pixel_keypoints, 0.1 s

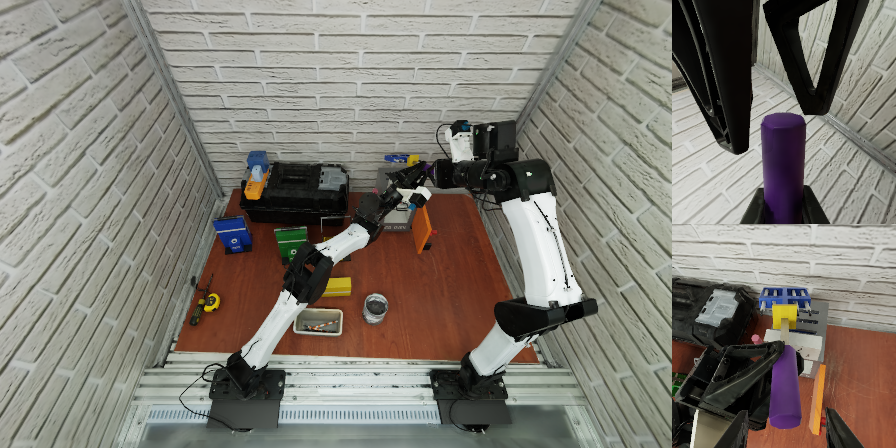R 266 -135 698, -23 -23 95, 97 -11 21, 48. L 247 -156 756, 71 -66 -26, 69 57 44, 20. Camera 885, 1 -62 -78

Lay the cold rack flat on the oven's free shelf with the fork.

R630425520588423519610421515 L555461500590421494586414506
